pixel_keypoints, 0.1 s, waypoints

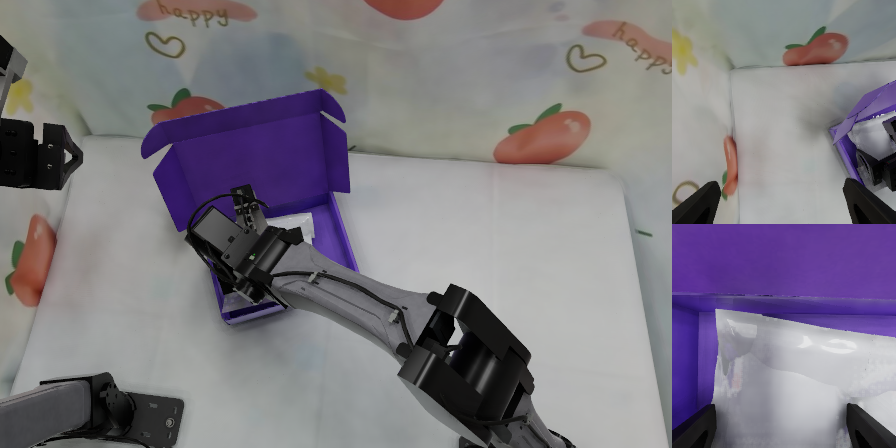R -121 52 783, -14 -4 99, 95 -27 12, 92. L -351 -83 556, 5 -11 99, 99 11 -4, 92. Camera 786, 0 -38 -93

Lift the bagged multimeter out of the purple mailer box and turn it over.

R430569502399570503464541501 L126386500
